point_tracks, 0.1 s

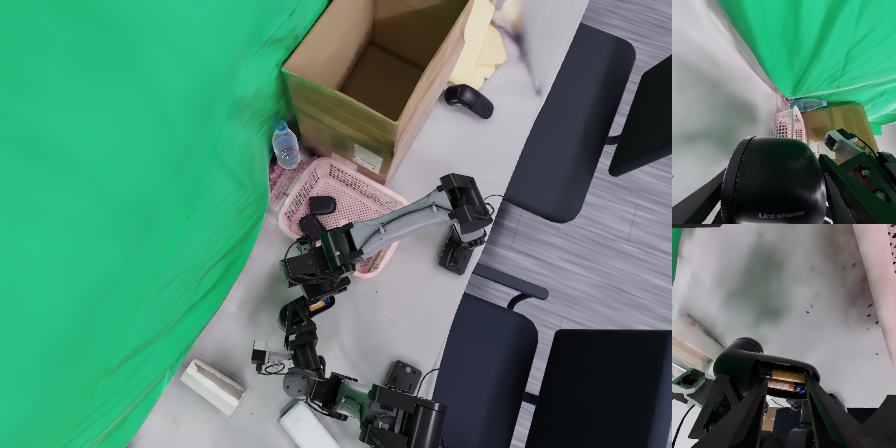R -40 162 1066, -18 51 84, 88 -30 37, 44. L -104 210 1080, -33 -82 46, 14 -53 -84, 76. Camera 1200, 0 -27 -96
0: (327.0, 272.3, 0.965)
1: (306.0, 299.5, 1.054)
2: (330.6, 289.5, 1.078)
10: (306.9, 363.9, 1.024)
11: (292.7, 306.5, 1.040)
12: (290.4, 321.5, 1.120)

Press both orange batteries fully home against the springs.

0: (326.2, 274.1, 0.973)
1: (304.9, 301.7, 1.060)
2: (329.5, 291.6, 1.085)
10: (307.3, 364.0, 1.024)
11: (292.7, 310.0, 1.057)
12: (291.4, 318.5, 1.103)
